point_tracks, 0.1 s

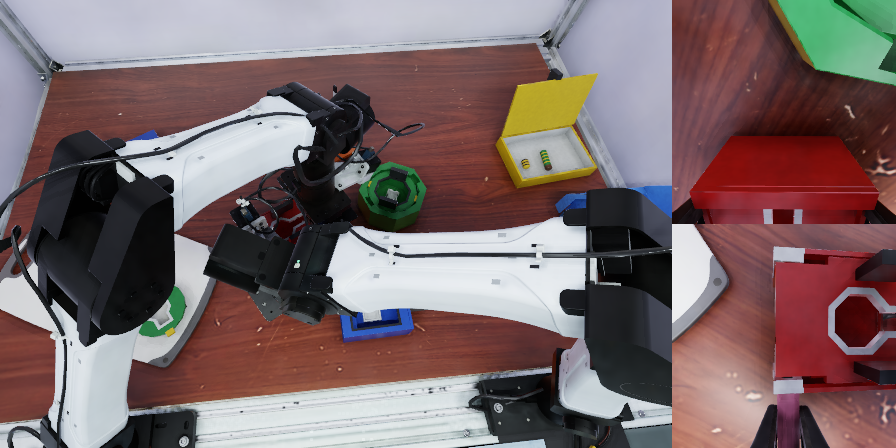R -84 79 589, -25 8 97, 81 -53 25, 13. L -32 -17 657, -1 41 91, 58 75 -33, 84. Camera 617, 0 -44 -90
0: (291.3, 281.5, 0.473)
1: (271.5, 282.2, 0.585)
2: (289.9, 269.9, 0.593)
10: (314.4, 177.3, 0.548)
11: (334.9, 236.9, 0.640)
12: (300.7, 191.8, 0.674)

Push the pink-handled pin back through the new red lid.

0: (297.7, 294.4, 0.476)
1: (279.4, 293.8, 0.589)
2: (292.6, 284.3, 0.595)
10: (319.1, 183.3, 0.546)
11: (339.7, 243.0, 0.636)
12: (304.6, 200.6, 0.671)
